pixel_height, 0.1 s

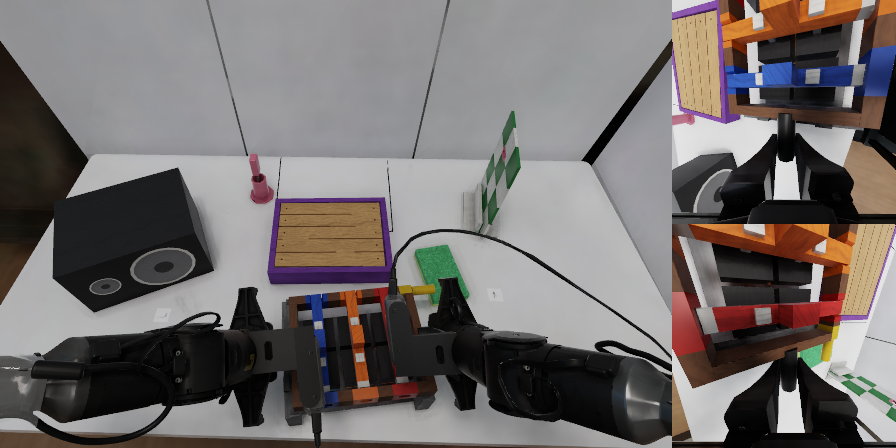R 148 547 214, -7 86 50, -9 -51 86, 21. L -99 546 187, 13 93 35, 10 34 -93, 21. Camera 637, 0 79 61, 100 0 0

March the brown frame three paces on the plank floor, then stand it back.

R434333081500501500479 L267353081499500501479
